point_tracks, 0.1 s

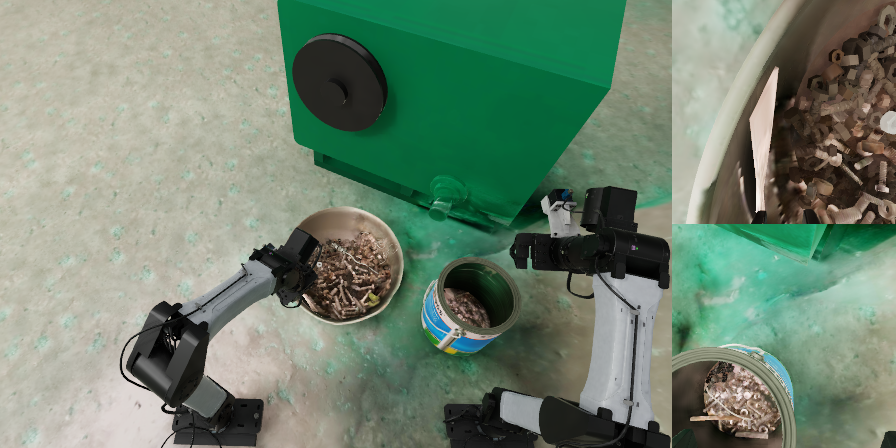R 406 57 745, 0 7 100, 100 4 0, 95. L -86 159 948, 15 31 94, 76 -64 9, 19. Camera 974, 0 -54 -84
0: (576.2, 252.9, 0.625)
1: (509.2, 251.2, 0.745)
2: (566.1, 253.7, 0.745)
10: (290.1, 278.2, 0.835)
11: (308.3, 281.0, 0.950)
12: (296.5, 291.1, 0.946)

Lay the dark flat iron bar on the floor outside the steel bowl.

10: (288.6, 279.6, 0.836)
11: (306.5, 283.3, 0.950)
12: (294.4, 293.6, 0.946)
